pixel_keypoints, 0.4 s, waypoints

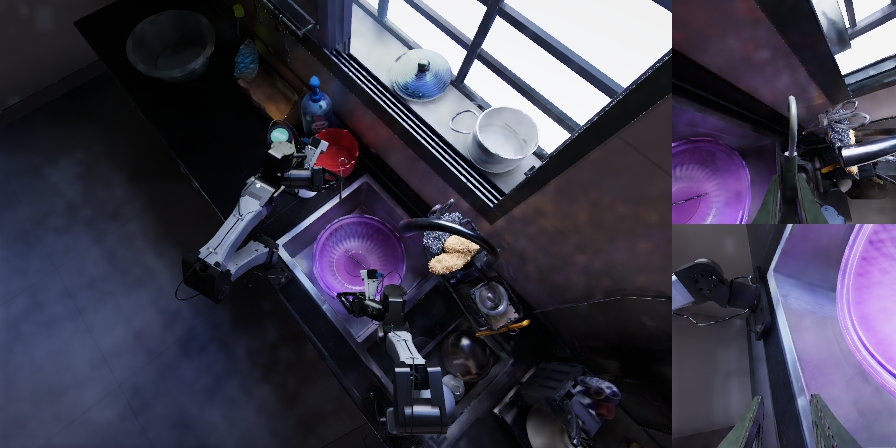R 21 228 1027, -82 -26 51, 49 15 86, 36. L 9 -125 912, 95 -2 31, 31 15 -94, 12. Camera 1101, 0 -34 -94

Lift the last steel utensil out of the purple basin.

R535606558503595586513591568 L446367508488358514484357503
